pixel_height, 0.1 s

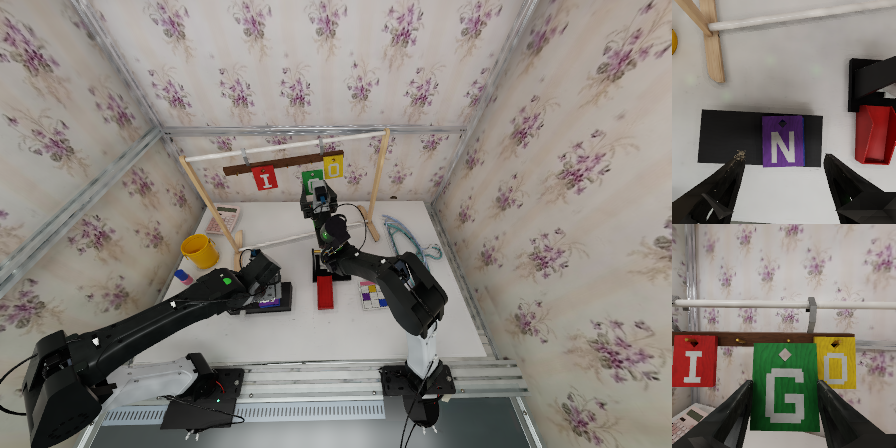R -64 442 523, -25 -39 89, 97 -2 26, 63. L -224 666 293, -5 88 46, 99 -2 13, 82. Camera 791, 1 77 64, 100 -1 0

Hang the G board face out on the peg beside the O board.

R314186350500500500490 L263289117499498503501
